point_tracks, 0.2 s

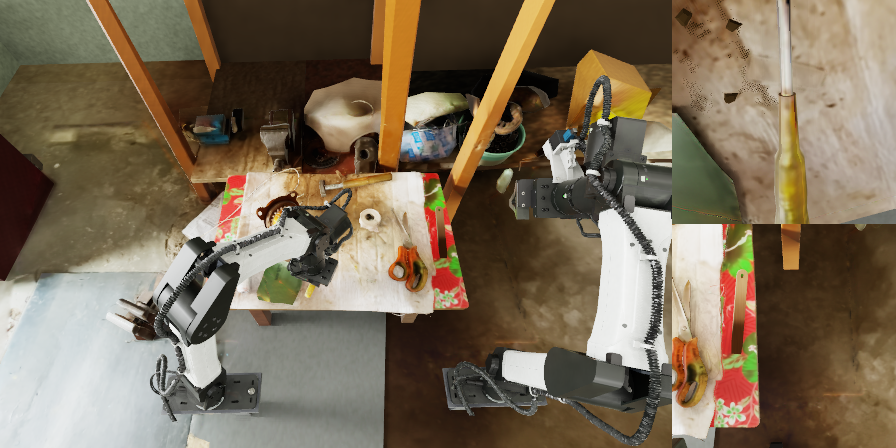R 381 -41 709, 1 2 100, 100 -1 -1, 94. L -52 136 926, 1 51 86, 91 35 -22, 15. Camera 916, -2 -51 -86
0: (580.6, 196.3, 0.589)
1: (509.2, 202.2, 0.709)
2: (570.3, 201.8, 0.708)
10: (311.6, 258.2, 0.823)
11: (321.4, 282.2, 0.922)
12: (308.5, 276.8, 0.930)

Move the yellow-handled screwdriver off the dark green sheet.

10: (314.0, 262.4, 0.845)
11: (322.3, 285.2, 0.945)
12: (311.7, 280.7, 0.951)
